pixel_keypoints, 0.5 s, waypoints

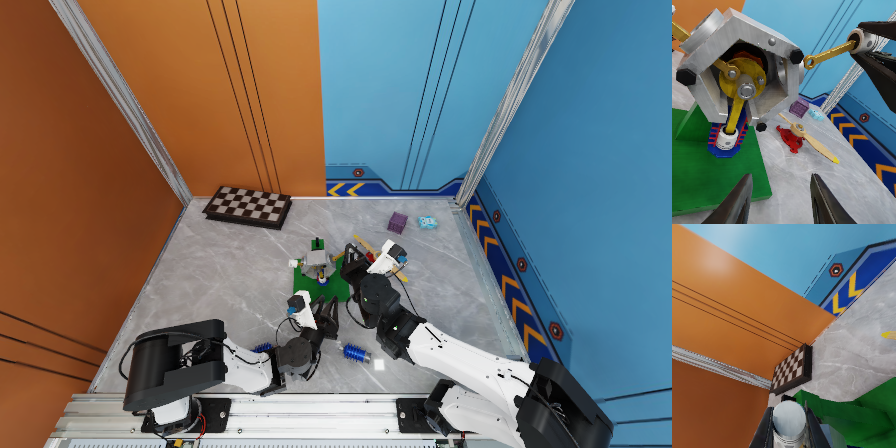R 40 67 670, -23 -68 70, 51 52 68, 21. L -21 205 705, 37 -68 63, 82 -8 -57, 43. Camera 796, -1 -64 -77

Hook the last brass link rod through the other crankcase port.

R520606522506543529509548507 L473677500503615497482612503
